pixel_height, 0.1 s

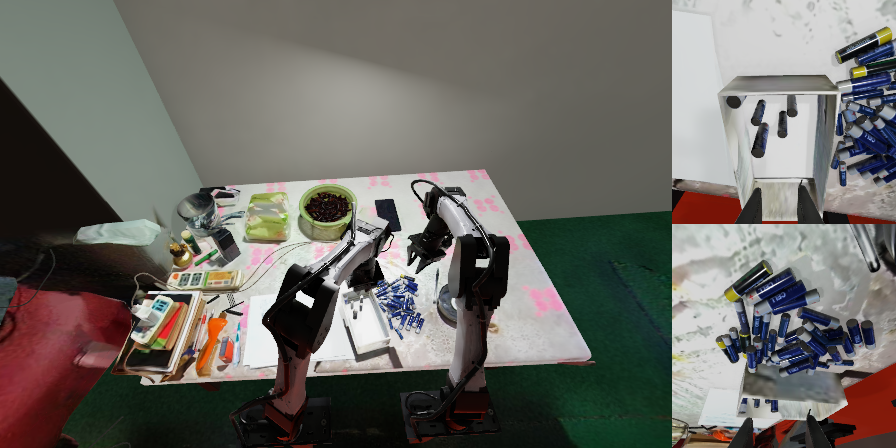R 214 774 491, -30 92 -25, 54 -5 -84, 29. L 52 777 418, 0 100 -2, 97 0 25, 19. Camera 904, -2 76 65, 100 3 0

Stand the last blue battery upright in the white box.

done
